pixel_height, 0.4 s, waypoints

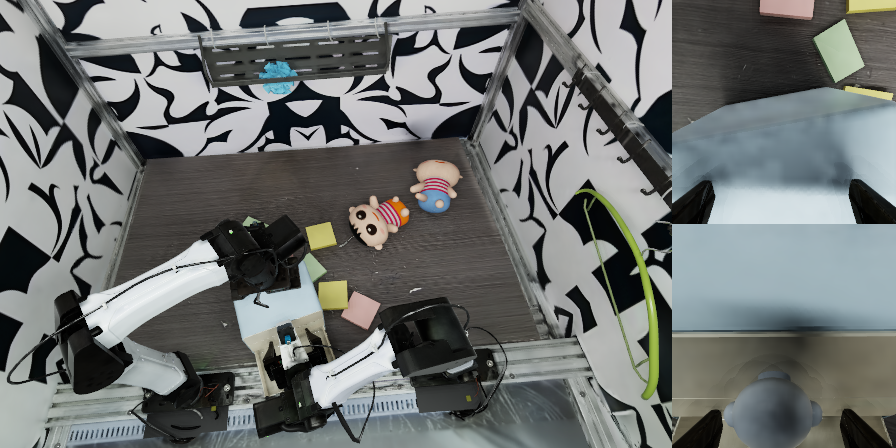R -121 826 232, -32 46 83, 93 1 36, 76. L -160 734 329, -1 98 21, 98 -3 18, 88. Camera 909, -2 83 55, 100 2 0

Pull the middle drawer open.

R290341083500500500501 L271288164496500502500
